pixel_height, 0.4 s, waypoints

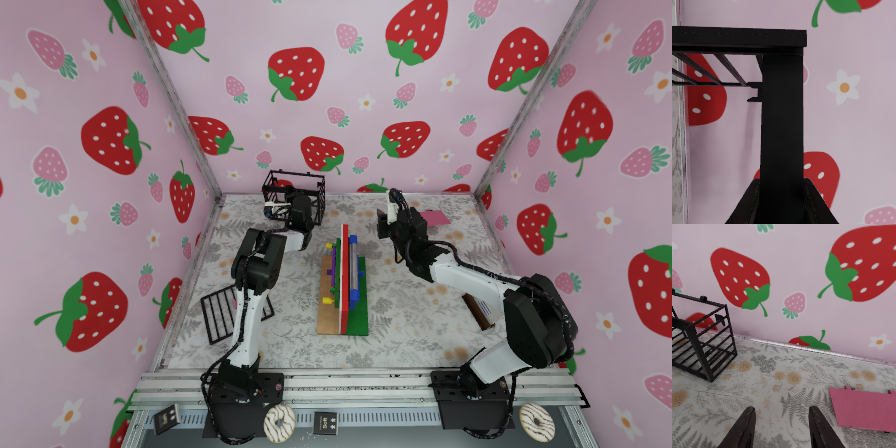R 154 632 559, -21 24 95, 97 -3 23, 35. L -171 712 727, -40 4 92, 1 -100 4, 26. Camera 878, 0 78 62, 100 0 0

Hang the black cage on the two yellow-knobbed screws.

R385211246500500500499 L288184200503500500474
